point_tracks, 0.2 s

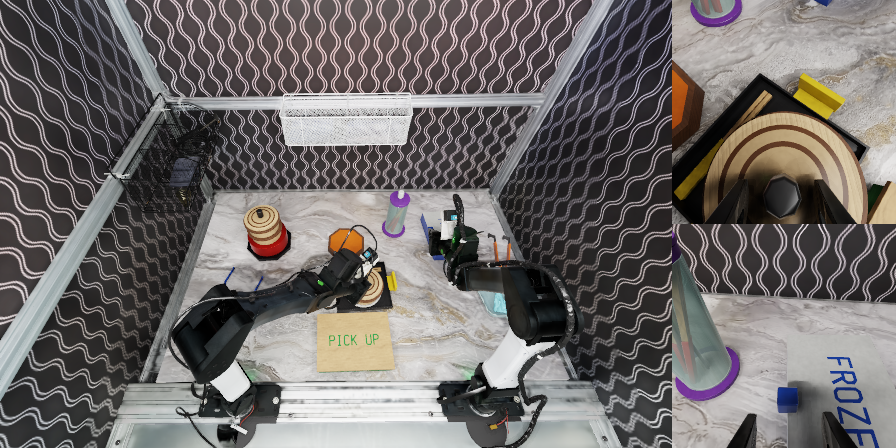R 328 23 976, -9 -48 87, 99 -8 6, 39. L 77 166 873, 53 8 85, 67 58 -47, 41. Camera 879, -1 -62 -78
0: (452.4, 251.9, 0.871)
1: (427.8, 231.9, 0.974)
2: (445.4, 230.4, 0.978)
10: (341.4, 285.0, 0.772)
11: (370.1, 288.2, 0.859)
12: (355.2, 274.1, 0.888)

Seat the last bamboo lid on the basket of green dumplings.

0: (452.4, 251.9, 0.871)
1: (427.7, 231.9, 0.974)
2: (445.6, 230.4, 0.978)
10: (339.6, 282.4, 0.752)
11: (369.9, 285.6, 0.837)
12: (354.7, 271.2, 0.867)
